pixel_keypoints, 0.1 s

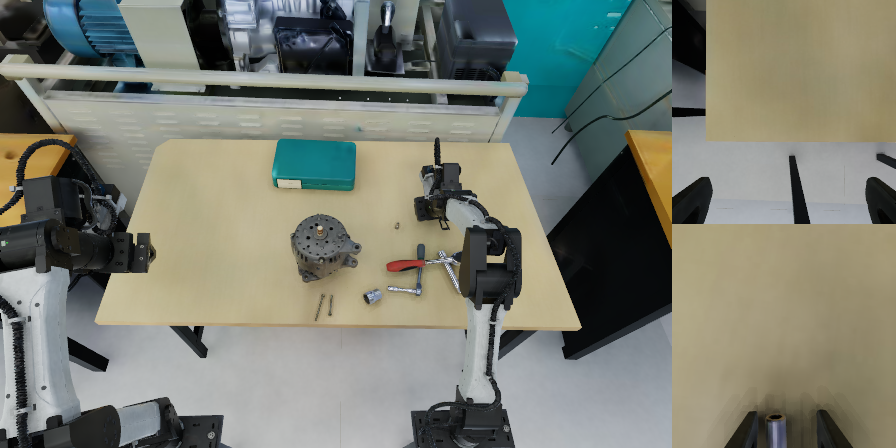R 258 -44 1158, -10 3 99, 98 -15 11, 36. L -390 55 733, 0 11 99, 100 1 0, 94. Camera 948, 1 -56 -83

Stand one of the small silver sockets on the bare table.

R602473500579480500596475500
